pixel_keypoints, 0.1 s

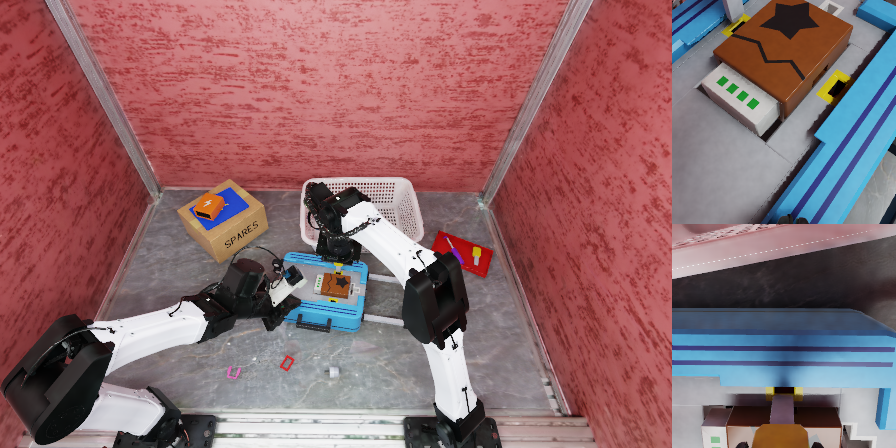R 6 91 883, -1 50 87, 99 14 -7, 23. L -98 192 852, 67 13 73, 48 68 -56, 0. Camera 882, 1 -64 -77

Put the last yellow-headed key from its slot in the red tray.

R503517490496550491509552492 L417629510458634512454625513
